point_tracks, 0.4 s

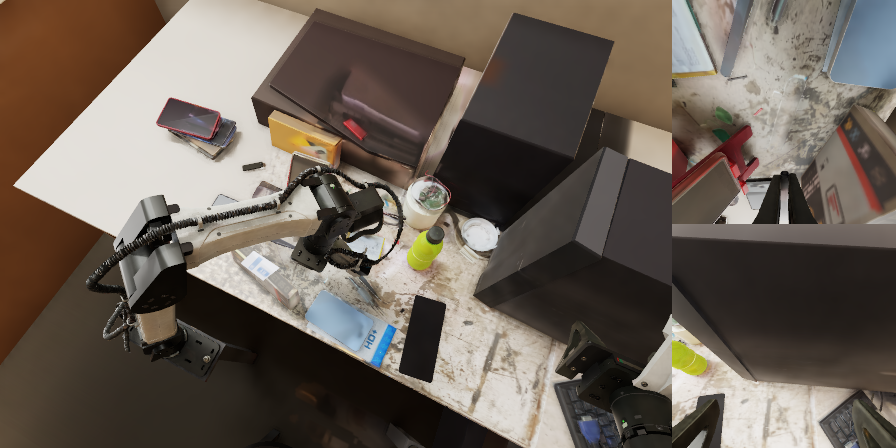R 372 161 463, 35 -46 81, 91 38 -18, 94. L -50 62 735, -18 35 92, -40 82 -40, 6. Camera 794, 0 -40 -92
0: (651.2, 430.6, 0.365)
1: (572.5, 326.8, 0.473)
2: (663.0, 364.8, 0.453)
10: (320.2, 235.1, 0.625)
11: (309.5, 258.9, 0.730)
12: (314.8, 248.3, 0.740)

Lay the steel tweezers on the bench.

0: (651.3, 430.7, 0.365)
1: (572.6, 326.8, 0.473)
2: (663.1, 364.8, 0.453)
10: (336.5, 252.6, 0.651)
11: (321.6, 269.5, 0.758)
12: (325.0, 261.2, 0.766)
